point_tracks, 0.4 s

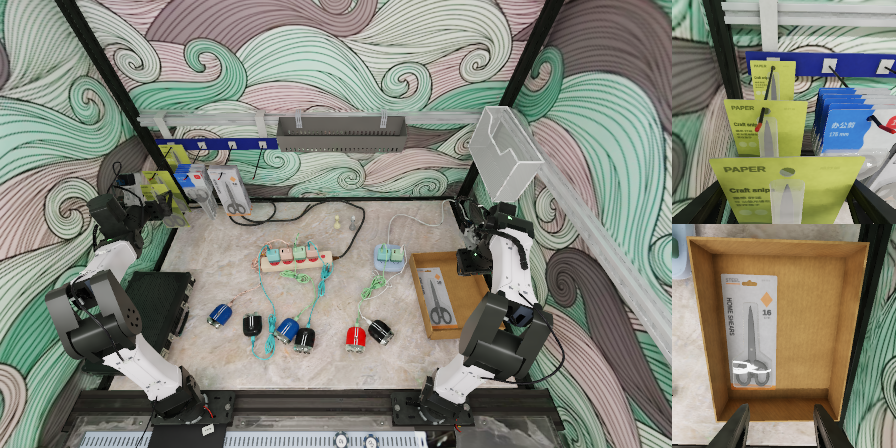R 374 133 811, 3 50 87, 100 -8 1, 46. L -549 -90 872, 0 -64 77, 100 -2 -1, 83. Camera 883, -1 -64 -77
0: (486.3, 253.6, 0.707)
1: (456.8, 271.8, 0.811)
2: (479.8, 270.0, 0.812)
10: (134.0, 219.4, 0.780)
11: (172.1, 194.1, 0.871)
12: (138.5, 194.8, 0.872)

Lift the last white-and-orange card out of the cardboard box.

0: (485.8, 255.6, 0.710)
1: (455.7, 274.8, 0.811)
2: (478.8, 273.6, 0.813)
10: (134.2, 219.5, 0.780)
11: (171.4, 194.5, 0.872)
12: (139.6, 195.2, 0.873)
